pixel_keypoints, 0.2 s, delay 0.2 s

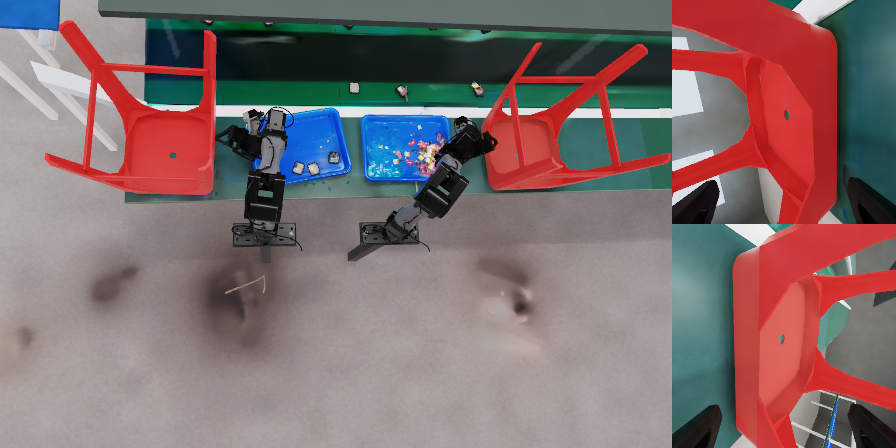R 513 -269 1566, 77 -19 61, 57 -24 -79, 92. L -345 -256 1430, -91 -9 40, 37 24 90, 92. Camera 1511, 14 -18 -97

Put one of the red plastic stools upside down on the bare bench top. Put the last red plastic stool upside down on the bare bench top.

done
